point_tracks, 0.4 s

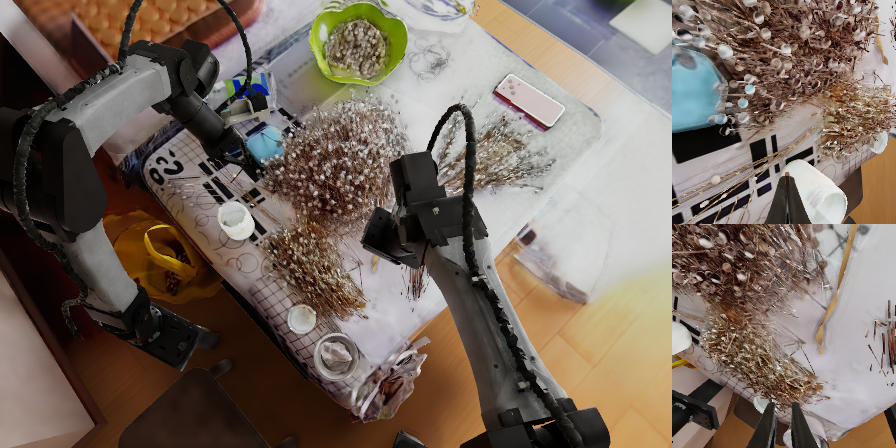R 71 36 681, -29 17 94, 88 44 19, 13. L -181 -123 767, 49 50 71, 46 54 -70, 1. Camera 786, 0 -34 -94
0: (407.6, 235.2, 0.568)
1: (368.0, 240.5, 0.678)
2: (384.1, 248.7, 0.684)
10: (200.5, 120.2, 0.682)
11: (246.7, 164.5, 0.760)
12: (243.5, 159.9, 0.775)

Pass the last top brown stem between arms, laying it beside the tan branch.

0: (434.2, 255.2, 0.570)
1: (400.7, 264.2, 0.685)
2: (418.1, 271.1, 0.685)
10: (178.6, 120.7, 0.690)
11: (216.2, 162.4, 0.788)
12: (214.3, 155.5, 0.798)
